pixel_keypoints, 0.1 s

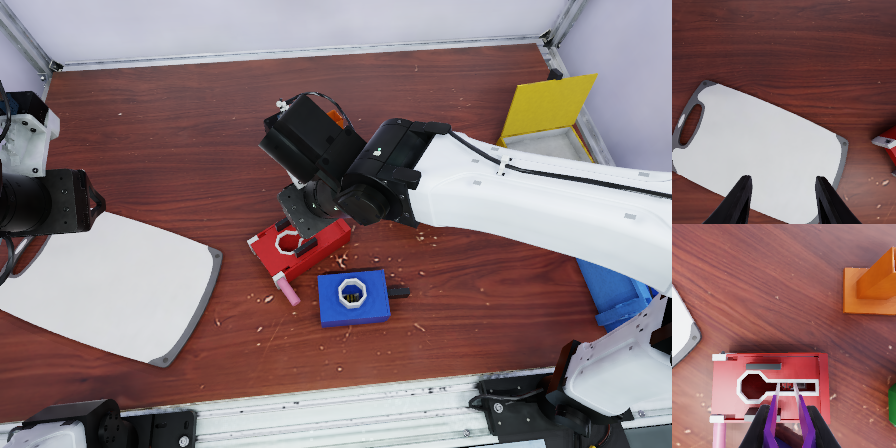R -40 -33 555, -32 2 95, 80 -53 28, 24. L -321 -23 479, -4 -3 100, 100 -8 4, 47. Camera 617, 0 -44 -90

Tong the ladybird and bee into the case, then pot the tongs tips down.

R485471498452489501474468498 L163469501273469501214476500
